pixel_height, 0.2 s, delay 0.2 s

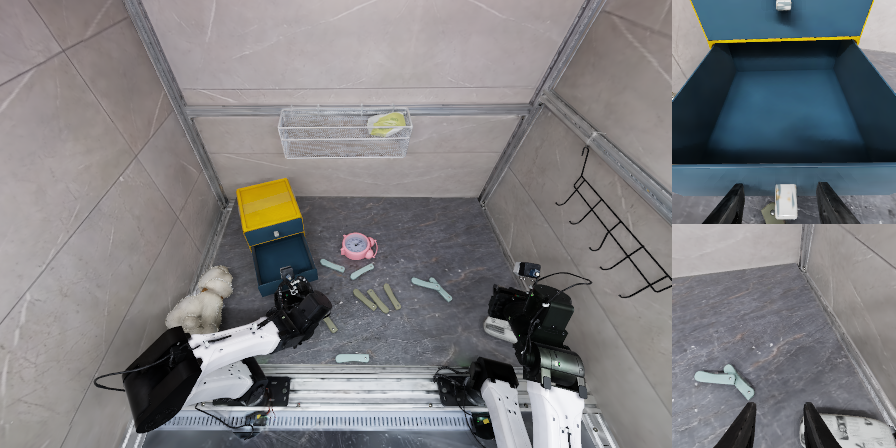R 425 647 324, 22 51 83, 97 0 -26, 33. L -148 758 396, -33 40 86, 94 3 34, 48. Camera 875, -1 76 65, 100 1 0

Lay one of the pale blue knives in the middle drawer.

R503290228500500500501 L290292127491502500499
